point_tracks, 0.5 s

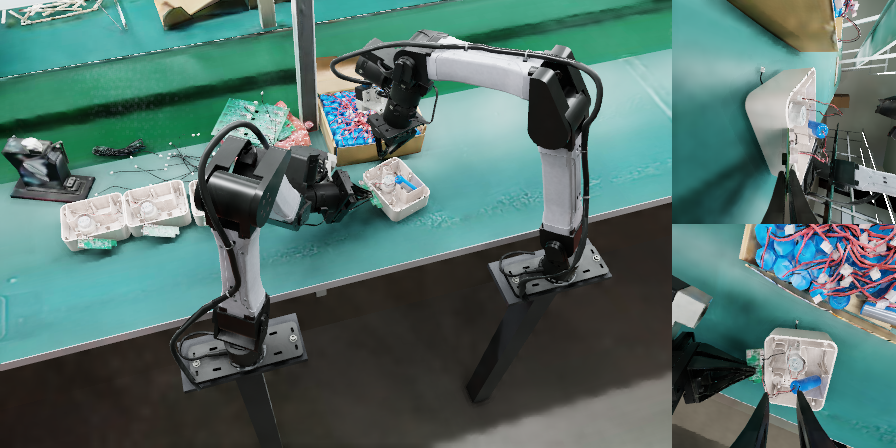R 101 -149 1180, -17 58 80, 79 -41 46, 21. L 63 -58 1205, 81 -7 58, 44 -58 -69, 2. Camera 1004, 0 -57 -82
0: (401.3, 106.8, 1.084)
1: (378.4, 154.0, 1.170)
2: (393.5, 147.0, 1.189)
10: (318.2, 198.8, 1.135)
11: (368.9, 192.6, 1.197)
12: (363.8, 199.2, 1.212)

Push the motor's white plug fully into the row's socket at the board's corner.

0: (386.9, 97.6, 1.112)
1: (371.4, 150.9, 1.188)
2: (385.0, 141.2, 1.212)
10: (321.7, 193.9, 1.121)
11: (367.5, 188.8, 1.197)
12: (361.6, 193.8, 1.210)
